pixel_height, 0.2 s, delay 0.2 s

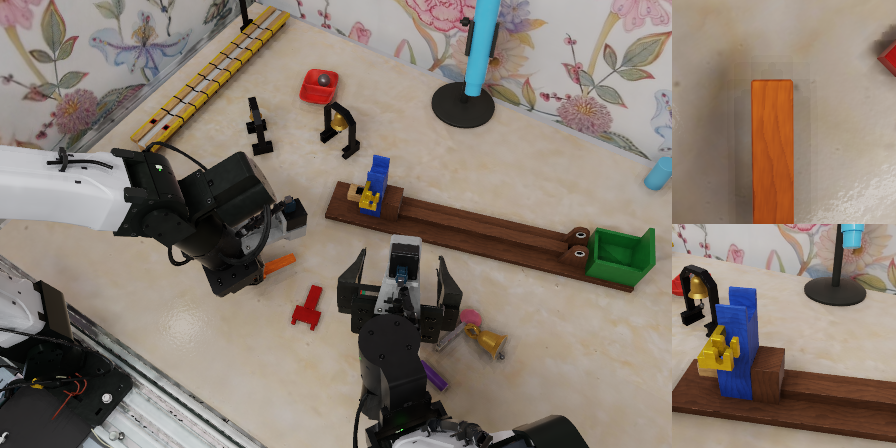R 77 597 335, 16 15 98, 99 -3 -15, 93. L -123 673 366, 27 95 16, 44 2 -90, 23. Camera 714, -1 83 55, 100 1 0

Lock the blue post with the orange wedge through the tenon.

R405265123503502501500 L239266066501452498477
